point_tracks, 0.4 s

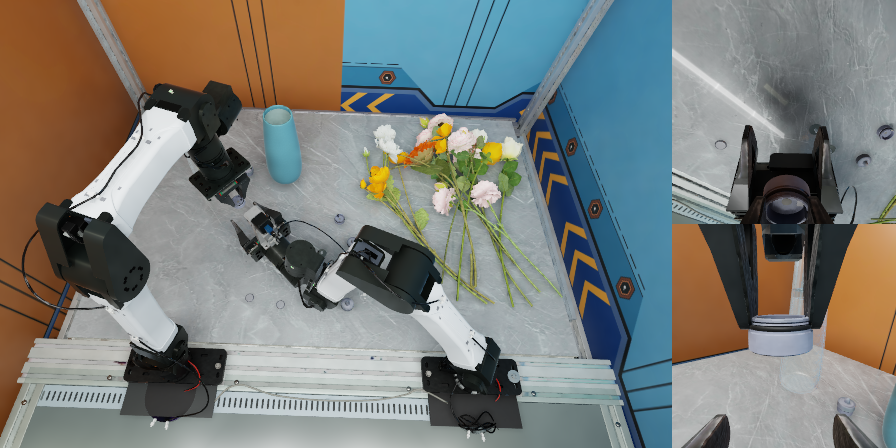R -197 -19 832, -69 -69 21, 72 -64 26, 59. L -204 -53 772, 12 50 86, 72 -64 28, 23. Camera 837, 2 -51 -86
0: (282.3, 254.2, 0.806)
1: (231.9, 227.1, 0.821)
2: (260.2, 204.2, 0.842)
10: (212.3, 159.9, 0.669)
11: (244.1, 191.3, 0.778)
12: (227.3, 204.6, 0.766)

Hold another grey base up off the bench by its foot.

0: (282.3, 254.2, 0.807)
1: (231.8, 227.1, 0.821)
2: (260.2, 204.2, 0.842)
10: (216.8, 166.8, 0.689)
11: (244.6, 198.8, 0.795)
12: (233.3, 207.8, 0.787)
